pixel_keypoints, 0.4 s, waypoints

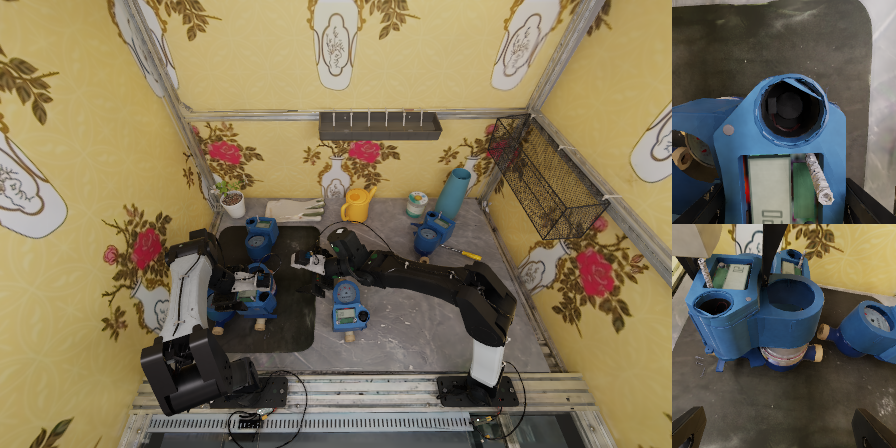R -98 144 795, -86 25 44, 0 -87 50, 87. L -252 198 776, 29 53 80, 2 83 -56, 68. Camera 883, -1 -65 -76

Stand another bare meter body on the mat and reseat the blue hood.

R502563499465605497467547502 L386585524411624530414589515
